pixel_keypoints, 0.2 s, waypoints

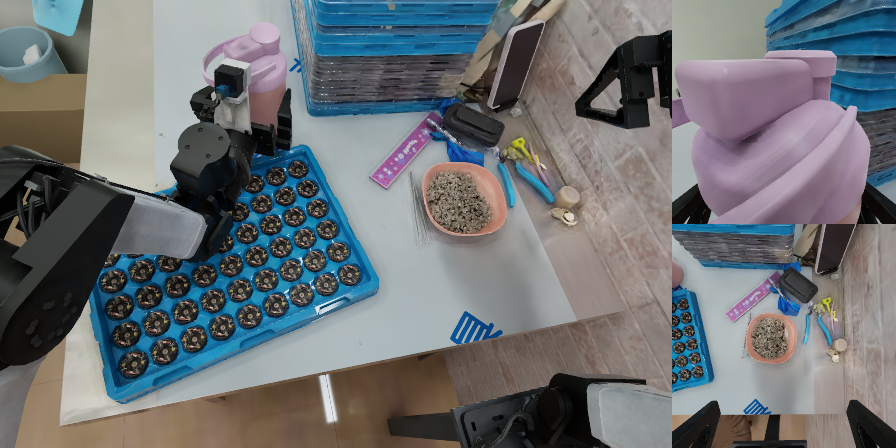R 281 -117 382, -18 -2 98, 98 -13 18, 95. L -121 -202 607, 20 -89 41, 98 22 0, 95. Camera 566, 10 -45 -89

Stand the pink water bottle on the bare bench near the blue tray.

L398403510459322514387297514
